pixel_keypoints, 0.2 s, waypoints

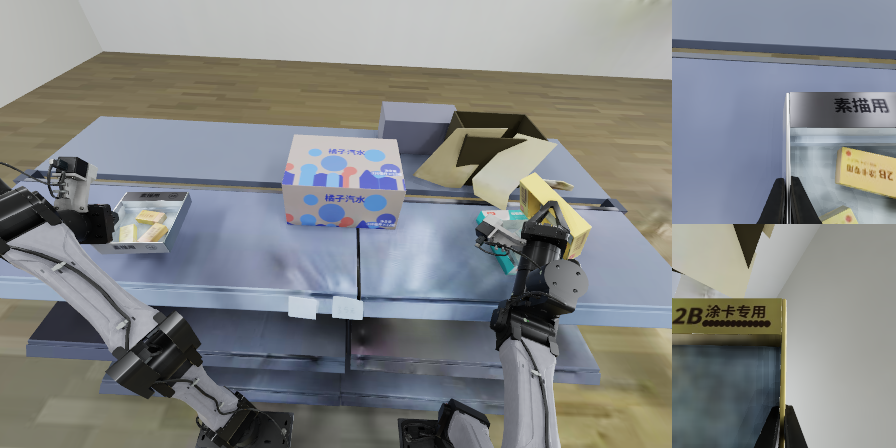R 411 -31 557, 42 -86 30, -45 -48 -75, 4. L -446 -12 579, -6 -17 98, 100 -1 6, 5. Camera 844, 3 -68 -73

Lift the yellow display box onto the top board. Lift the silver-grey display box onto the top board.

R708556460728473439729465445 L224508500281491500272491500
